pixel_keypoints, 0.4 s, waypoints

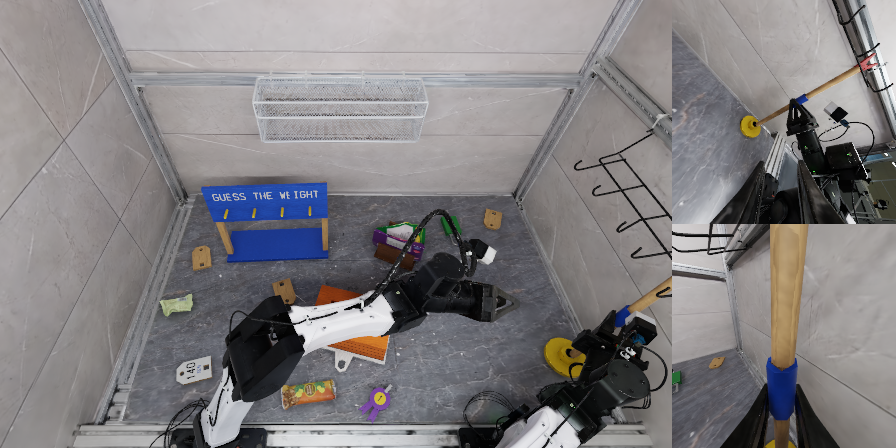R 561 192 708, 62 -64 46, 78 46 -42, 22. L 333 153 699, 97 11 21, 22 -5 -97, 31. Camera 891, 1 -64 -77

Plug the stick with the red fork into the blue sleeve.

R761717508771637499783645512 L614610500678619500660613500
